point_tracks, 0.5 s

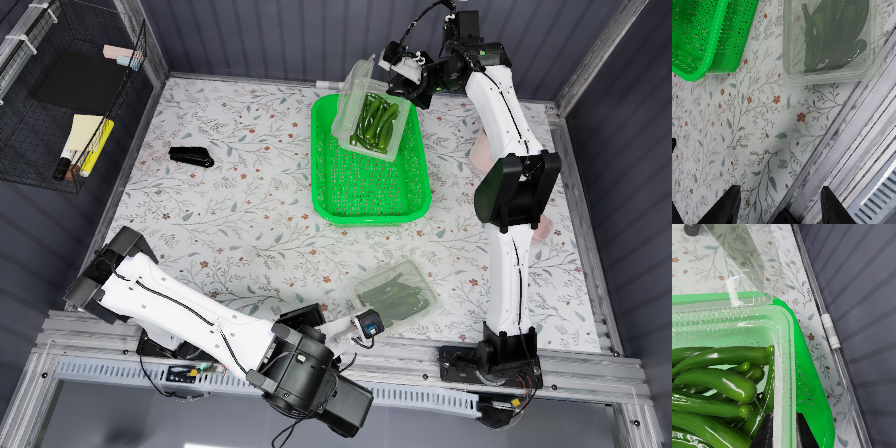R 126 -303 902, -69 -6 72, 27 -94 19, 12. L -30 166 672, 15 -15 98, 37 93 8, 49. Camera 854, 2 -48 -88
0: (439.6, 77.2, 0.815)
1: (390.7, 94.6, 0.899)
2: (394.2, 82.1, 0.905)
10: (301.0, 358.3, 0.555)
11: (325.8, 342.8, 0.675)
12: (310.2, 305.2, 0.669)

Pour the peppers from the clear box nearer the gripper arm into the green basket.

0: (443.3, 66.3, 0.799)
1: (392.4, 77.7, 0.879)
2: (394.6, 69.1, 0.881)
10: (301.0, 358.3, 0.555)
11: (325.9, 343.1, 0.675)
12: (310.1, 304.9, 0.669)
